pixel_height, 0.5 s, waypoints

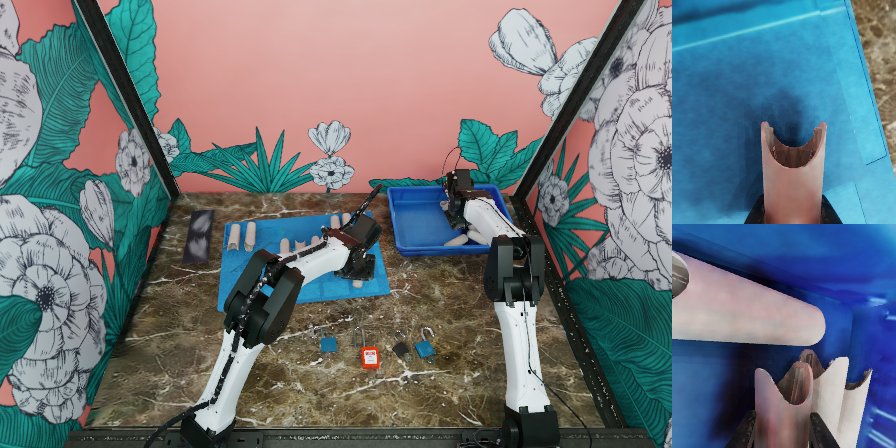R 415 862 735, 45 77 45, 83 -55 12, 30. L 72 867 540, 21 93 31, 97 -16 -19, 27. Camera 891, 1 77 64, 100 -1 0

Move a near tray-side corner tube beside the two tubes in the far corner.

R463203112509500510478 L347248099510495496481
